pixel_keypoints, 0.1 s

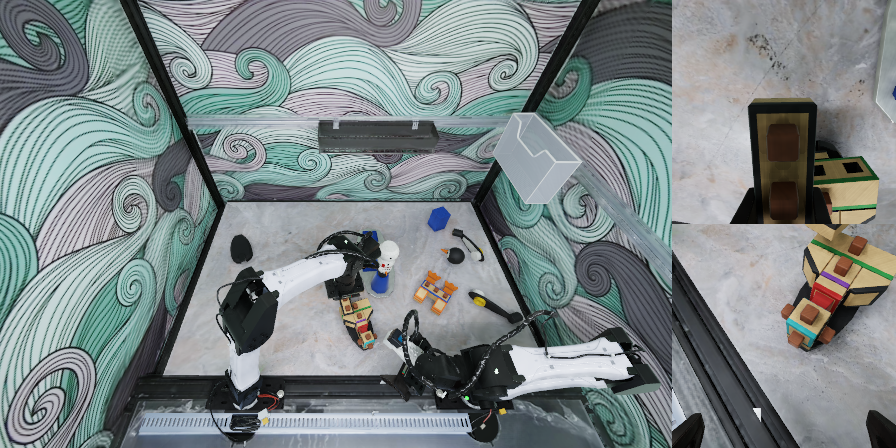R 151 350 704, -59 19 79, 58 -57 58, 98. L 23 212 821, -4 59 81, 97 -16 17, 31. Camera 869, 0 -66 -75

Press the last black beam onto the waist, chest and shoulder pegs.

R599723503546739492566672499 L519587445518609451510613457
